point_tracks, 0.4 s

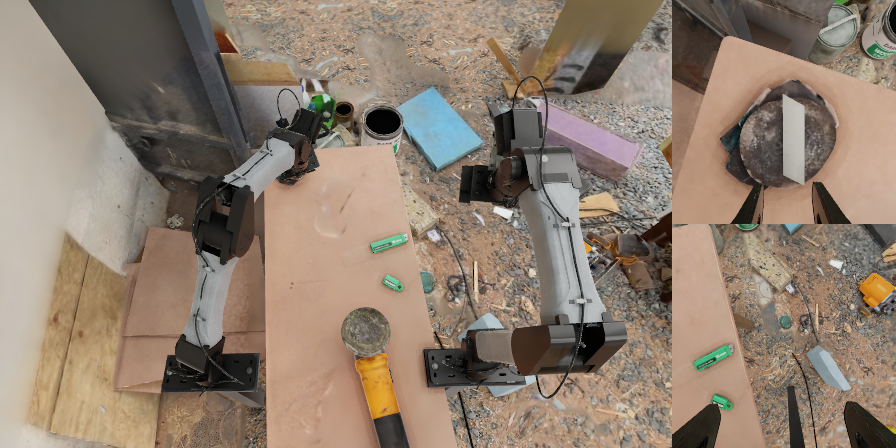R 299 -63 821, 8 7 99, 99 11 -8, 83. L -108 -154 1126, -11 4 99, 93 -35 12, 33. Camera 967, -2 -49 -87
0: (507.2, 182.2, 0.702)
1: (460.6, 189.6, 0.825)
2: (513.6, 195.0, 0.817)
10: (297.0, 158.9, 1.007)
11: (305.3, 164.1, 1.129)
12: (286.9, 170.7, 1.123)

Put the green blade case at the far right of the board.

0: (462.3, 193.3, 0.752)
1: (438.8, 194.4, 0.880)
2: (480.8, 214.4, 0.854)
10: (284.2, 164.6, 0.929)
11: (294.8, 168.0, 1.051)
12: (274.8, 175.6, 1.045)
